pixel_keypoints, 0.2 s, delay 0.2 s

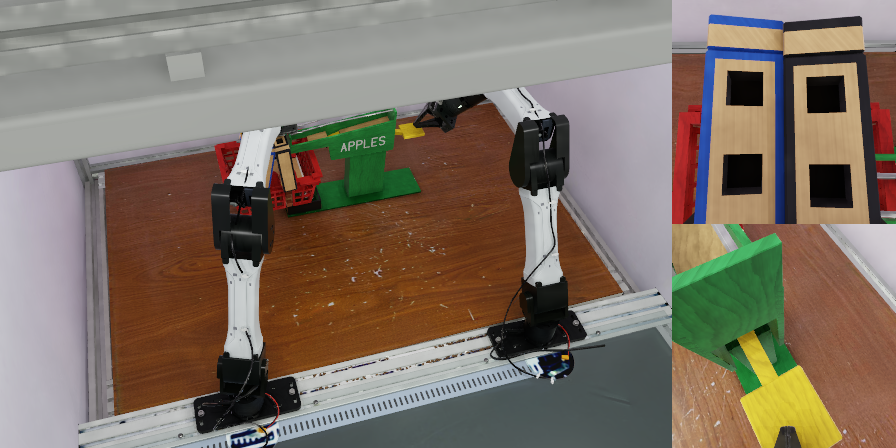R 196 -238 1520, -68 34 65, 26 -71 65, 0. L -153 -212 1403, -18 3 98, 96 -20 19, 69. Camera 1164, 1 -67 -74

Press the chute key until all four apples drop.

R640299470595347462599323480 L412345493427356493391365494
